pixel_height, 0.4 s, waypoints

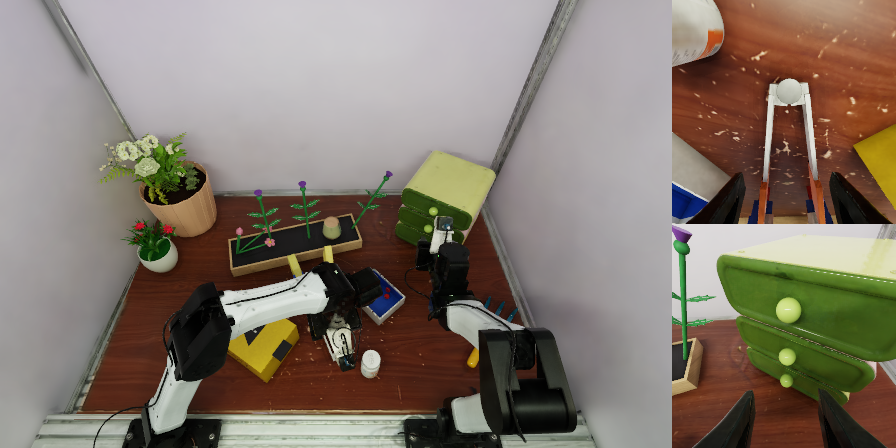R 242 719 534, 7 33 94, 100 0 -8, 48. L -22 809 336, -6 99 10, -96 -3 -27, 66. Camera 877, -1 77 64, 100 2 0

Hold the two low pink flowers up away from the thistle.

R433241157500501500499 L328316125507487489501
